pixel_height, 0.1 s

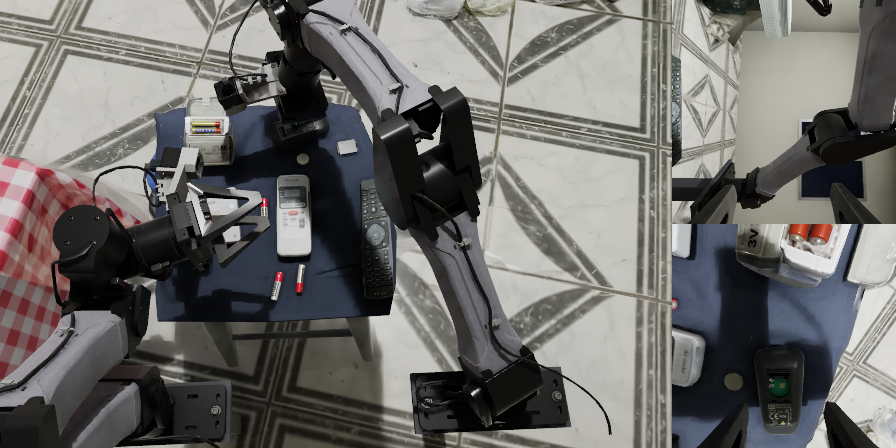R -86 755 471, -26 97 -2, -31 -7 95, 55. L -106 629 255, 94 1 33, 0 -100 2, 66. Camera 814, -1 93 36, 100 1 0

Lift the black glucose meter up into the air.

R284117052497496502501 L255212185500500500499
